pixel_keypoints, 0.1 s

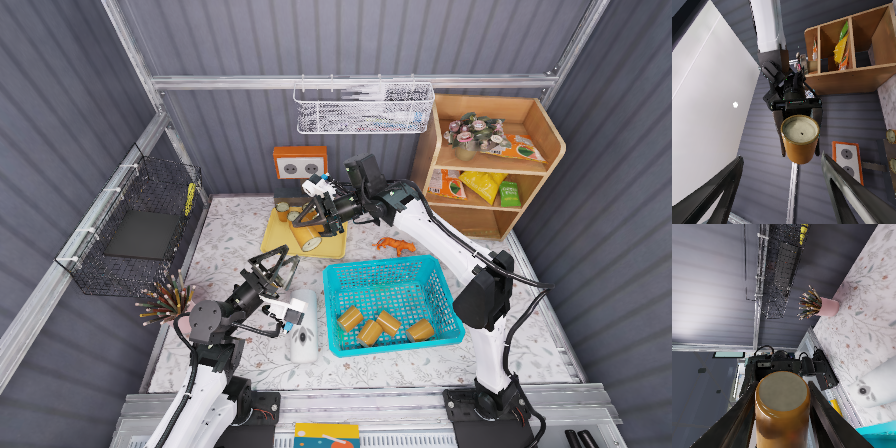R -79 8 681, -92 40 -2, 16 41 90, 49. L -99 68 633, 69 -70 16, 13 35 93, 78. Camera 873, -1 -63 -77

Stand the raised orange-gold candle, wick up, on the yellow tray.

R515471489464498517466505461 L412612505459557503447540515
